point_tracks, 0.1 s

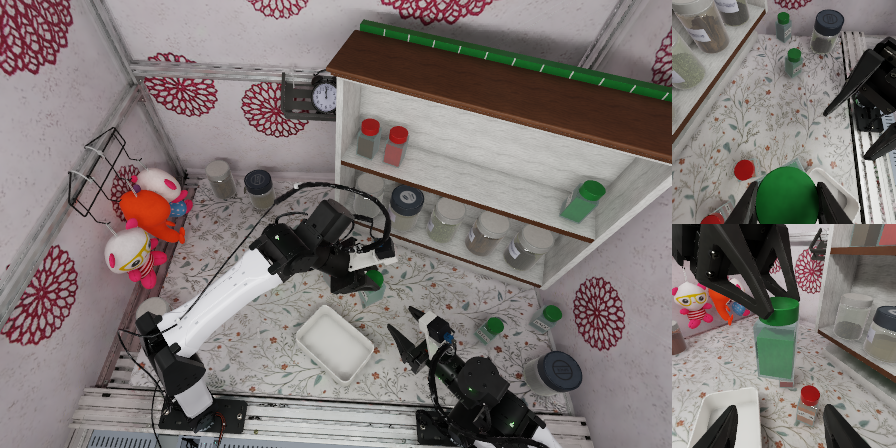R 139 201 743, -62 -60 50, 78 -51 36, 57. L 76 112 742, 73 39 56, 0 83 -56, 41. Camera 982, 1 -57 -82
0: (448.1, 366.6, 0.682)
1: (389.5, 332.1, 0.729)
2: (416.0, 309.4, 0.757)
10: (329.8, 258.9, 0.675)
11: (373.3, 291.6, 0.725)
12: (371.7, 265.0, 0.759)

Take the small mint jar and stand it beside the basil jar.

0: (446.4, 364.9, 0.681)
1: (388.1, 329.5, 0.723)
2: (414.4, 307.2, 0.752)
10: (329.6, 258.7, 0.675)
11: (373.0, 288.5, 0.729)
12: (371.7, 267.5, 0.756)
